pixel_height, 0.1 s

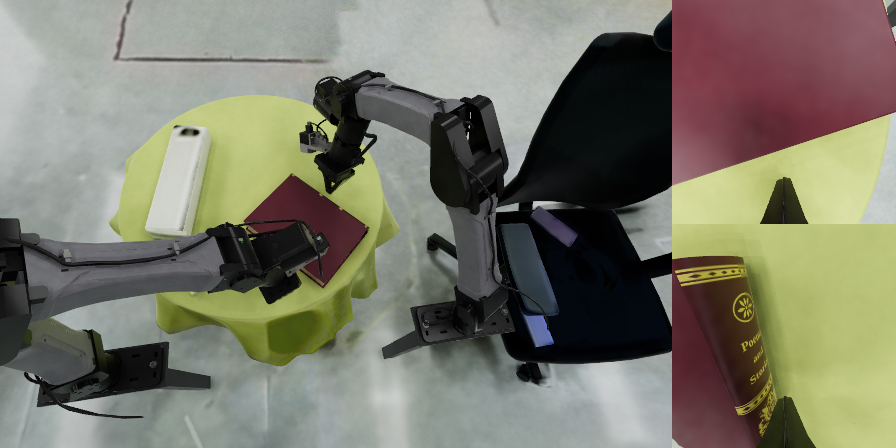R 46 679 424, -20 94 -28, 67 34 66, 0. L -48 681 217, 19 95 26, 52 13 -84, 0. Camera 719, 8 90 44, 100 -9 0

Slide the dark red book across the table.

R325192026504498503500 L290267039502498495500
